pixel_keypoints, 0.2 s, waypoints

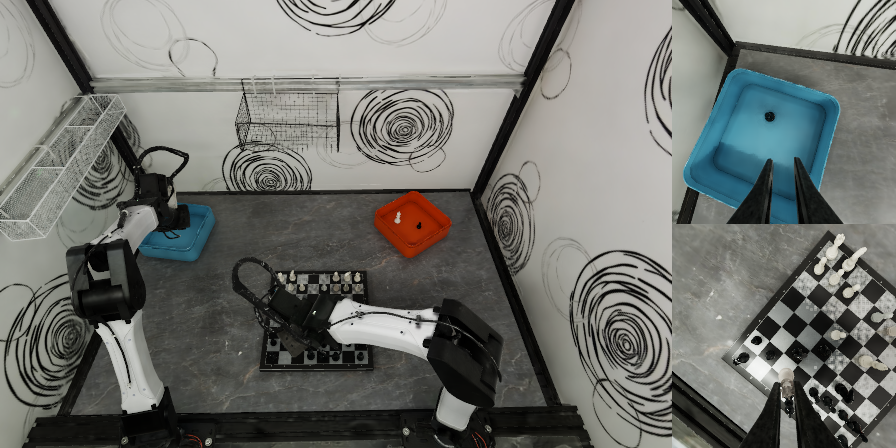R -92 259 825, -28 34 90, 75 -50 43, 13. L -473 -10 1040, -15 8 98, 98 -13 16, 22. Camera 896, 0 -64 -77

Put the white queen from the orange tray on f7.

R472662509457671511466662507 L323477516345482513333483516
